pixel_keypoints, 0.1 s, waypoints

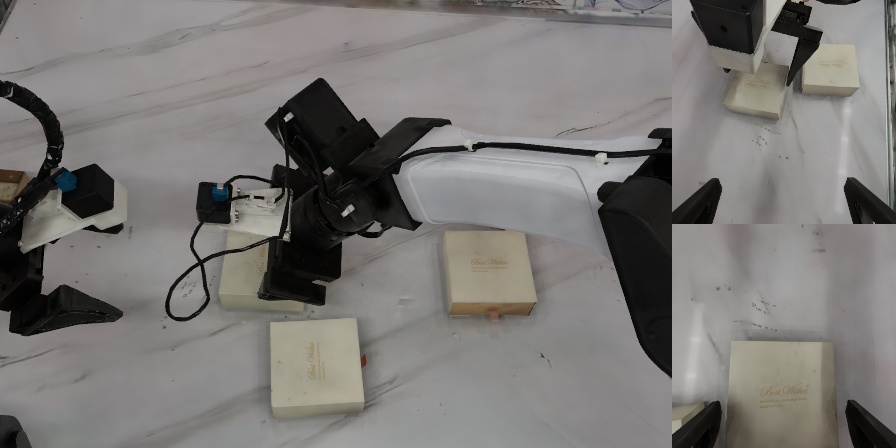R -67 29 754, -53 34 78, 3 -91 42, 93. L -214 41 661, 69 29 66, 16 83 -53, 92. Camera 707, 1 -55 -83

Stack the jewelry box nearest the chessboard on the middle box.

R493495517431627516439478516 L143512495270654489273493498
